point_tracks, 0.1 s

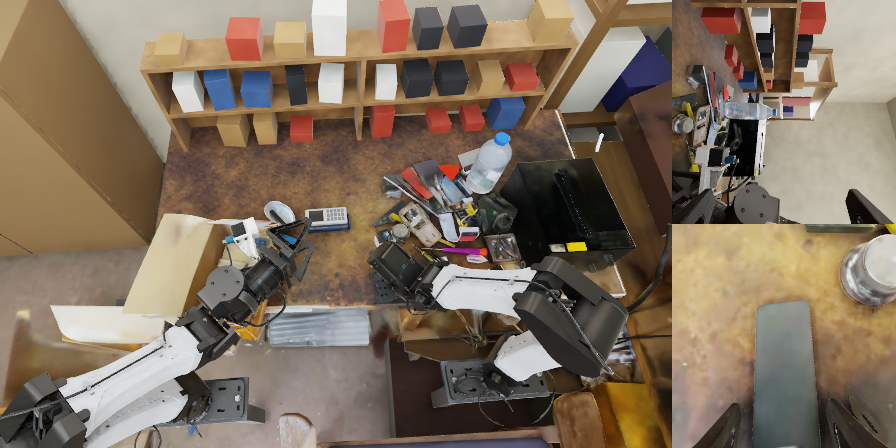R 125 123 948, -14 0 99, 95 -29 14, 62. L -54 23 744, 66 -66 36, 0 -48 -88, 93. Camera 914, -1 -47 -88
0: (404.3, 283.3, 0.829)
1: (372.4, 281.5, 0.942)
2: (404.7, 270.7, 0.953)
10: (259.8, 282.2, 0.700)
11: (304.8, 221.5, 0.694)
12: (308.6, 249.0, 0.793)

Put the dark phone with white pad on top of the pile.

0: (404.1, 283.0, 0.833)
1: (372.0, 281.0, 0.946)
2: (404.1, 270.5, 0.957)
10: (259.7, 282.3, 0.700)
11: (304.7, 221.4, 0.693)
12: (308.6, 249.1, 0.793)
